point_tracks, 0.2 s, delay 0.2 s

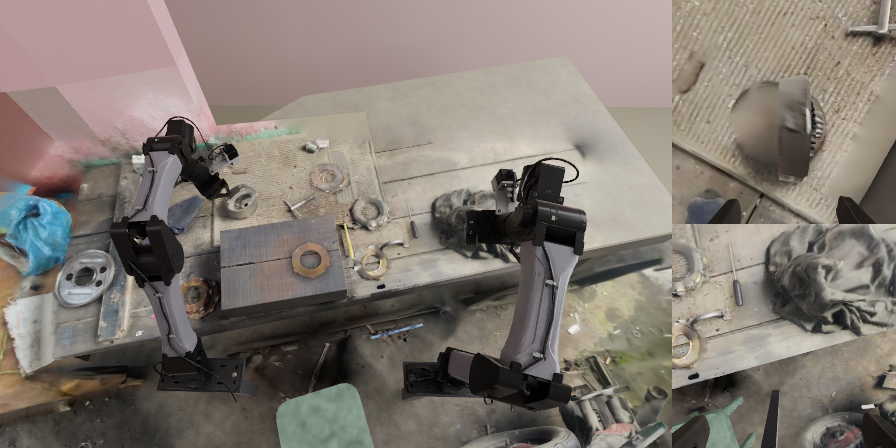R 330 12 762, 4 5 100, 100 4 -4, 92. L -329 -108 1019, 30 23 93, 63 68 -37, 57. Camera 976, -1 -48 -87
0: (515.6, 227.1, 0.642)
1: (463.2, 228.4, 0.764)
2: (516.1, 230.6, 0.759)
10: (193.6, 171.1, 0.908)
11: (228.5, 195.2, 1.005)
12: (214.9, 178.1, 1.033)

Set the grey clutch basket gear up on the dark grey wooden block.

10: (204.7, 177.2, 0.944)
11: (236.7, 200.7, 1.040)
12: (223.6, 184.2, 1.069)
